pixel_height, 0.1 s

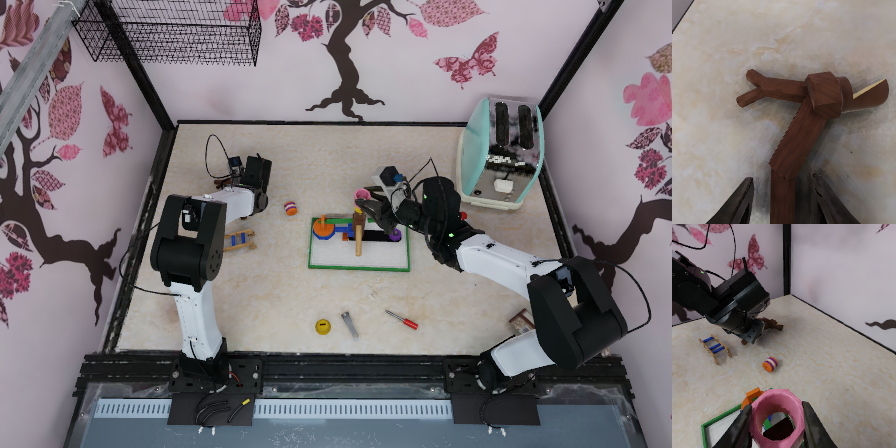R 68 720 471, -82 25 52, 54 1 84, 35. L -269 896 576, -46 75 49, 86 24 44, 43. Camera 918, 0 87 49, 100 0 0

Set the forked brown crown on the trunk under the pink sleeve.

R365197198500500500465 L238200023500500500457
